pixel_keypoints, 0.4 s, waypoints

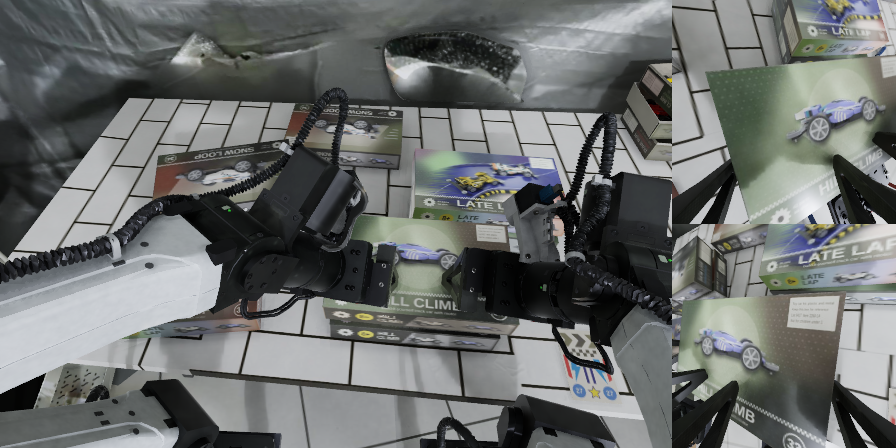R 183 75 521, -30 8 95, 94 18 28, 94. L 27 65 539, 48 21 85, 86 6 -50, 94. Camera 558, -1 -64 -77

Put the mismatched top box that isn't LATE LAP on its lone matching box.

R715608508592584482663596510 L479553488578571465502552490
